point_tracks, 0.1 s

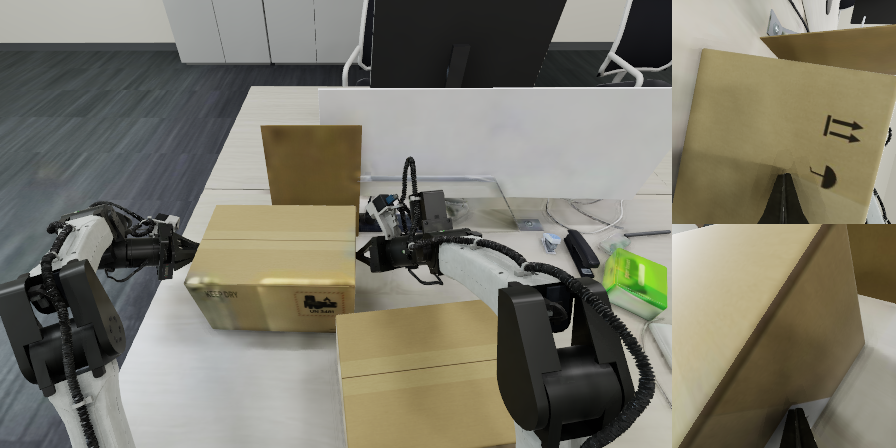R 53 65 751, -69 13 71, 71 -4 70, 0. L -279 55 757, 85 0 52, 30 -81 -51, 0. Camera 693, -1 -71 -71
0: (408.9, 250.7, 0.666)
1: (357.9, 255.5, 0.744)
2: (364.2, 254.5, 0.758)
10: (139.8, 252.7, 0.695)
11: (204.9, 246.4, 0.752)
12: (203.8, 253.7, 0.762)

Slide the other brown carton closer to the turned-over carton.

0: (406.9, 243.3, 0.662)
1: (354.4, 245.8, 0.738)
2: (360.5, 244.6, 0.752)
10: (163.0, 247.2, 0.708)
11: (226.3, 240.9, 0.752)
12: (225.6, 248.0, 0.764)
